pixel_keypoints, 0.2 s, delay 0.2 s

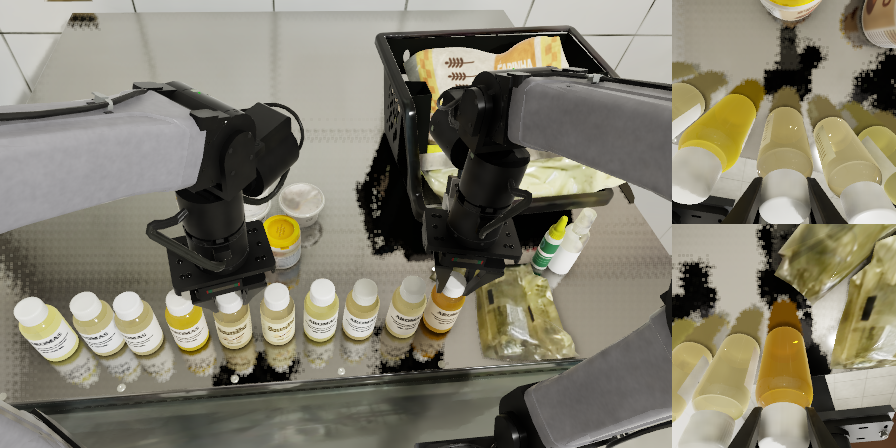R 145 73 583, -7 75 66, 99 11 -1, 29. L -125 86 551, -8 65 76, 94 -21 28, 30. Camera 580, 6 -64 -77

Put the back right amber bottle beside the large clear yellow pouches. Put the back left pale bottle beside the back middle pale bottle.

R643477500600586500633591500 L382511499412601497378614502
